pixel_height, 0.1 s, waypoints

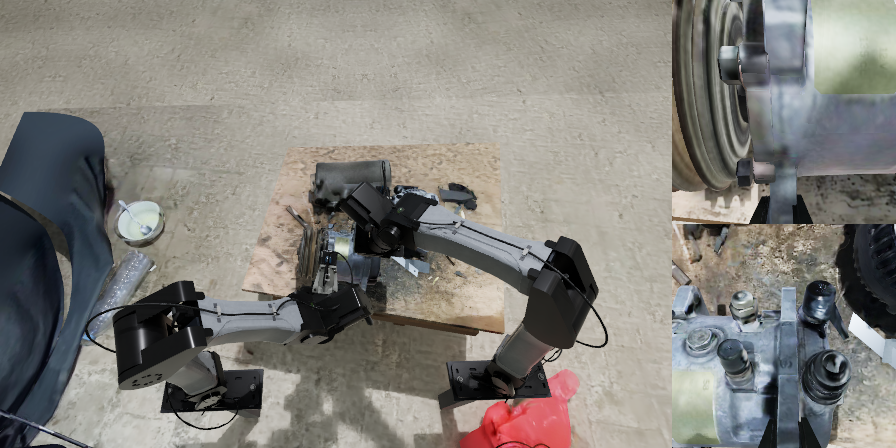R 79 757 398, -11 94 33, 99 13 -4, 12. L -25 825 330, 3 67 74, 99 7 -10, 13. Camera 901, 0 86 51, 100 0 0

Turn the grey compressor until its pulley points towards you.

R369240158504487504488 L325282084504485496487
